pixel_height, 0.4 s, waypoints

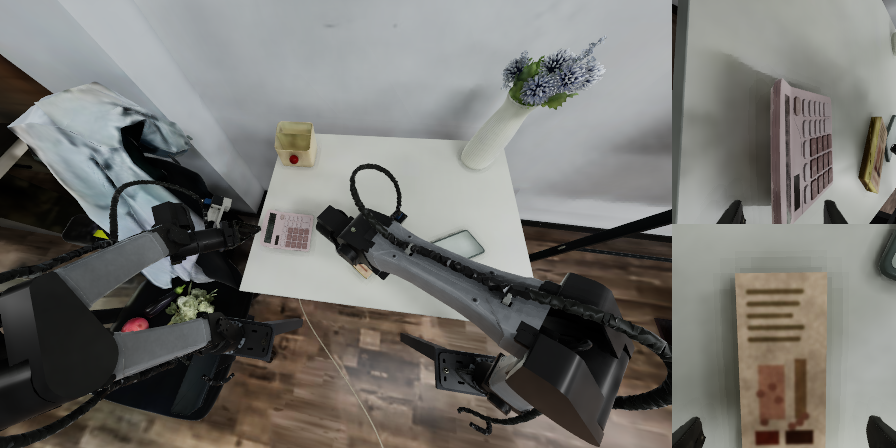R 69 549 151, 25 94 23, 71 -1 -71, 93. L -272 548 215, 69 58 42, 66 -75 -6, 46. Camera 614, -6 92 39, 100 6 0

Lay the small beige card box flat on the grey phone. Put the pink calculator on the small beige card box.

R375251029500499501501 L268229041499498501499
